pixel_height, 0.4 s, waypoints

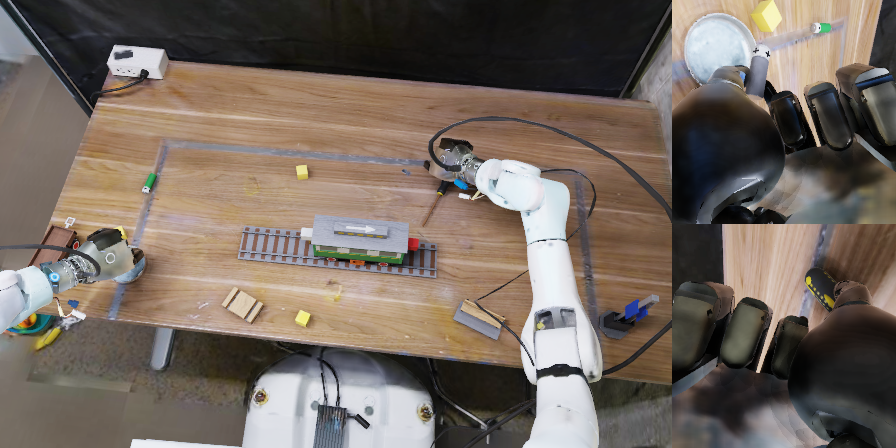R 273 1085 667, 21 93 30, 76 4 -64, 41, tips 33 -132 245, 35 -184 246, 32 -137 144, 51 -142 133, 63 -144 118. L -460 1064 435, -27 83 48, 76 -11 63, 14, tips -38 153 232, -39 176 232, -17 148 143, 1 156 132, 19 161 122. Camera 1135, 0 90 44, 100 0 0

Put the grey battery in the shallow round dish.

R451171050500500500503t500499500i500501500 L123262050494500501491i500500500
